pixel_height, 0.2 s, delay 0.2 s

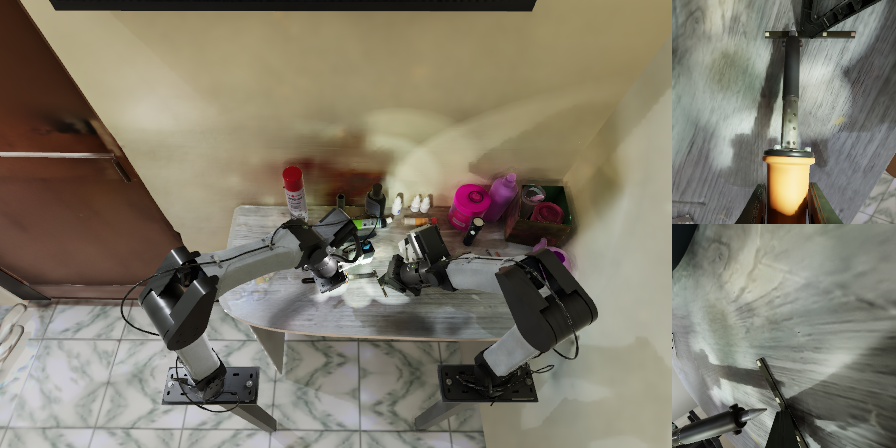R 107 935 420, -62 76 18, 73 65 -22, 0. L -15 869 397, 24 96 11, 36 2 -93, 28. Camera 949, -1 84 53, 100 1 0

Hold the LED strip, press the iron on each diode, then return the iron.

R384281011499501497500 L334281070497500504472
